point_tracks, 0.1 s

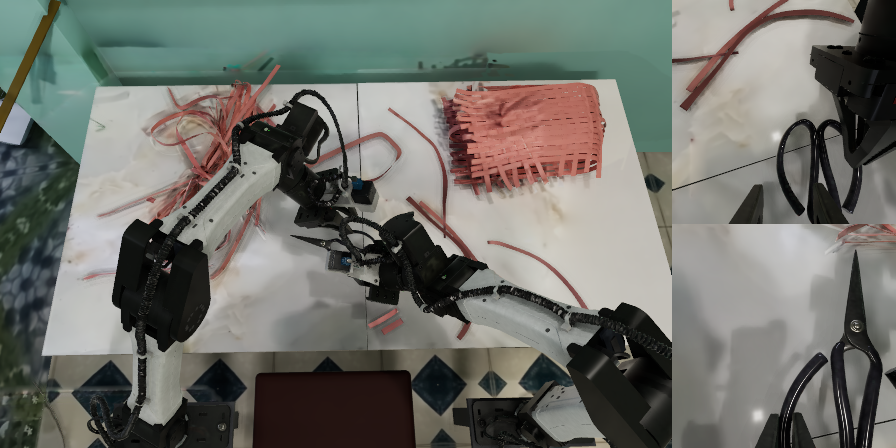R 33 88 852, -63 6 77, 15 -97 20, 8. L 23 -5 829, 65 49 58, -29 87 -40, 30. Camera 888, 0 -36 -93
0: (402.8, 273.2, 0.759)
1: (353.0, 279.8, 0.849)
2: (355.1, 264.4, 0.855)
10: (302.0, 185.0, 0.759)
11: (344.8, 233.7, 0.819)
12: (352.7, 209.4, 0.839)

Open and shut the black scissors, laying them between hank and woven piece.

0: (402.8, 273.2, 0.759)
1: (353.3, 277.5, 0.850)
2: (354.8, 266.7, 0.854)
10: (305.9, 192.3, 0.774)
11: (347.5, 239.8, 0.834)
12: (355.1, 215.7, 0.854)
